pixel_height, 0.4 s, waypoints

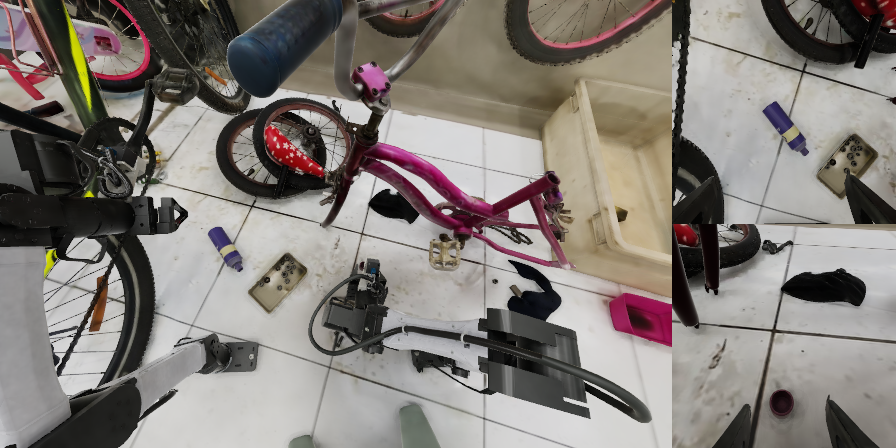R 93 652 164, 13 44 89, 99 -1 -14, 51. L -356 416 215, 1 87 48, 100 -2 2, 92. Camera 725, 1 90 43, 100 -1 0

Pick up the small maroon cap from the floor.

R364268019501499500499 L159215309
